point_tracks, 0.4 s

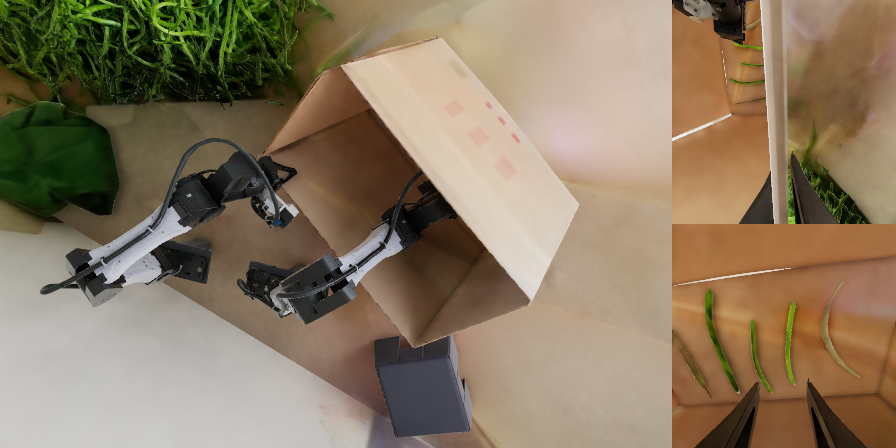R 292 -101 1136, 65 -49 58, 58 81 5, 46. L -103 -114 1056, 71 -24 66, -52 45 72, 8. Camera 1367, -18 10 -98
0: (429.9, 205.8, 1.067)
1: (448.5, 171.3, 1.135)
2: (463.9, 193.5, 1.138)
10: (246.0, 183.3, 0.976)
11: (287.8, 177.0, 1.066)
12: (293.4, 170.4, 1.045)

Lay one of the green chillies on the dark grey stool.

0: (442.4, 196.6, 1.112)
1: (459.8, 164.4, 1.181)
2: (474.0, 186.0, 1.185)
10: (246.3, 183.0, 0.977)
11: (288.5, 175.2, 1.064)
12: (292.4, 170.4, 1.049)
